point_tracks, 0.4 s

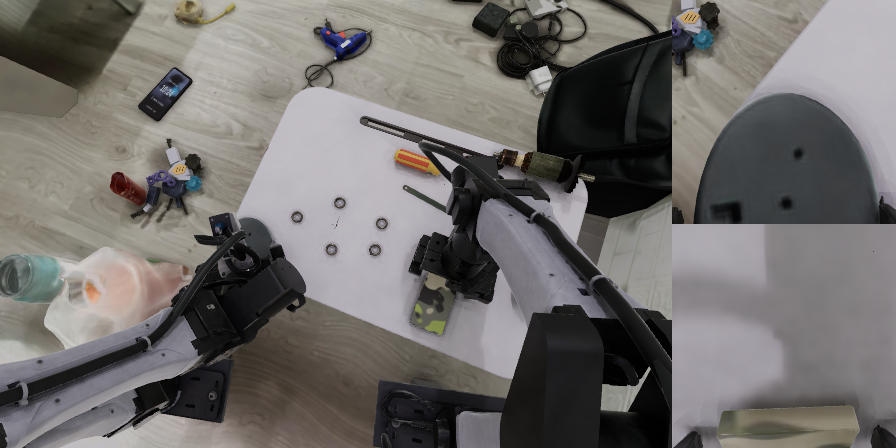R 176 97 638, -3 48 88, 92 36 -16, 79. L -153 53 671, -12 -44 89, 97 -24 1, 92. Camera 667, -6 -24 -97
0: (466.4, 252.6, 0.533)
1: (414.2, 271.6, 0.646)
2: (471.9, 294.5, 0.630)
10: (240.6, 296.4, 0.564)
11: (278.8, 246.7, 0.672)
12: (216.0, 262.6, 0.670)

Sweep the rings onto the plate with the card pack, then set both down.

0: (466.4, 253.4, 0.533)
1: (426.3, 277.1, 0.643)
2: (459.3, 290.2, 0.633)
10: (242.8, 295.7, 0.564)
11: (269.2, 248.9, 0.672)
12: (229.3, 259.1, 0.671)
